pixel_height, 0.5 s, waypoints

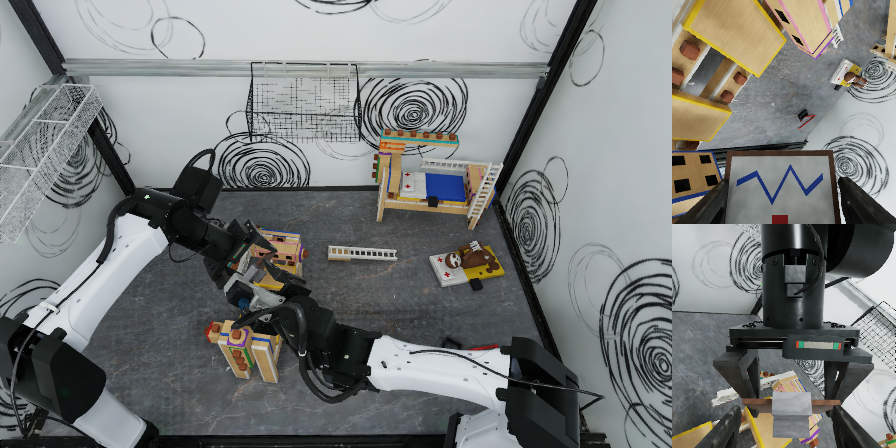R -133 605 370, -62 13 78, 61 -55 57, 62. L -144 644 425, 64 76 7, 61 -56 56, 76. Camera 897, 1 77 64, 100 -1 0

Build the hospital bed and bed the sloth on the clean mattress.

R257279292500500501460 L258265254500500500458
